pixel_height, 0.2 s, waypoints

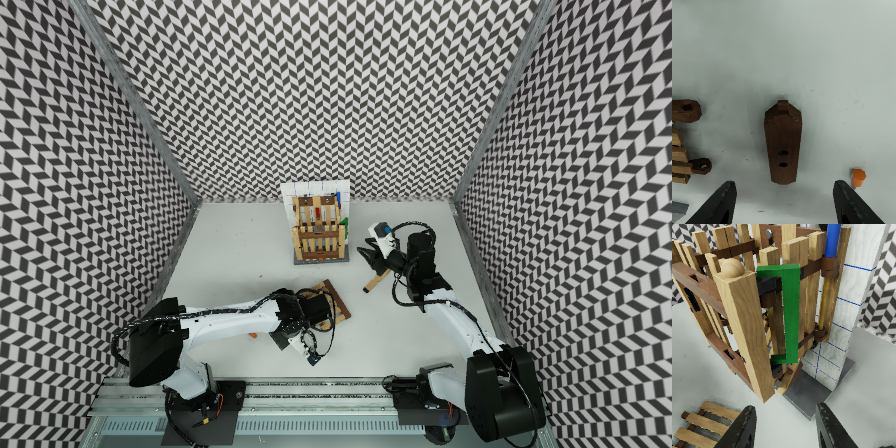R 76 662 459, -72 27 64, 67 2 74, 35. L -145 823 267, -17 97 20, -74 0 -68, 57. Camera 887, -1 77 63, 100 1 0

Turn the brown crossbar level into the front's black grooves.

R365246225500500500501 L290332048500500500501
